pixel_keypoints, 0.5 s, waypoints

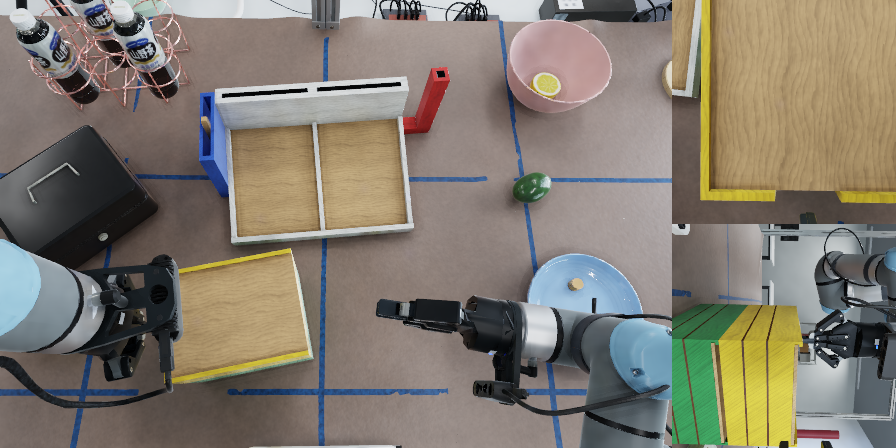R 71 119 601, -99 -15 4, 1 -33 -94, 25. L -254 138 570, -1 32 95, 20 93 -32, 1. Camera 786, 2 -33 -95

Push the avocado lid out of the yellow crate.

R635648498548631501553623494 L319630543355657536354638533
